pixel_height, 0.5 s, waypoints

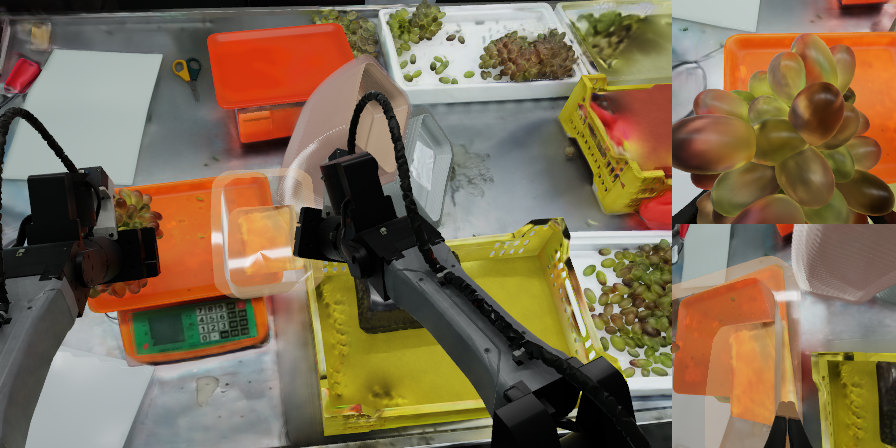R -5 645 400, -41 76 51, 91 41 12, 2. L -266 657 367, -5 82 57, 99 -5 15, 84. Camera 878, 4 84 54, 100 -5 0

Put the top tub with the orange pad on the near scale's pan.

R270221219505499495498 L109232244514486508497
